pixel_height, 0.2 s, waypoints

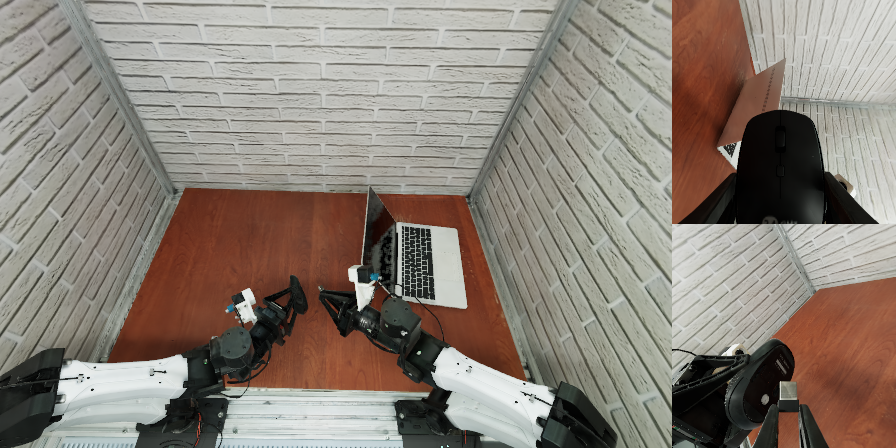R -10 666 327, -83 11 55, 52 54 67, 13. L -87 674 326, 54 8 84, 1 -100 10, 58. Camera 882, 1 78 63, 100 -2 0

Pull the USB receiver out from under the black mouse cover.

R326296221501501502493 L294298215501501497493
